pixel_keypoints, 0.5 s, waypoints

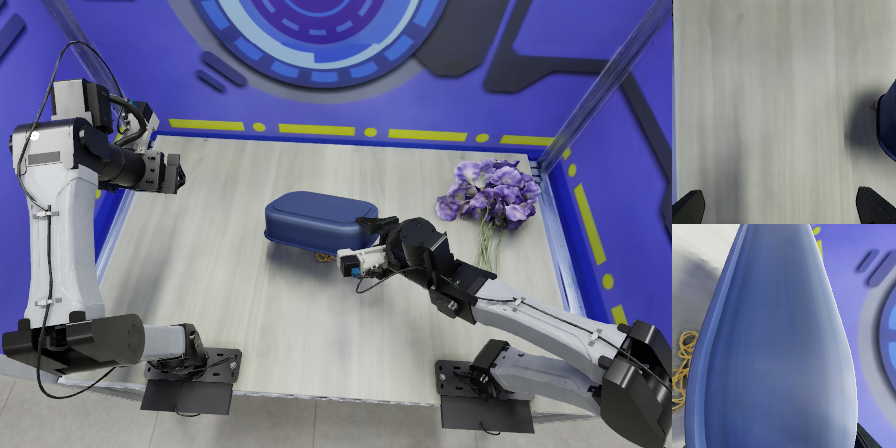R 51 24 778, -64 -35 68, 2 -90 -44, 68. L -330 -86 702, 6 4 100, 100 6 -6, 91. Camera 873, 0 -50 -87

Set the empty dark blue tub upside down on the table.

R570554490528537492523498490 L280409498351430500290426497
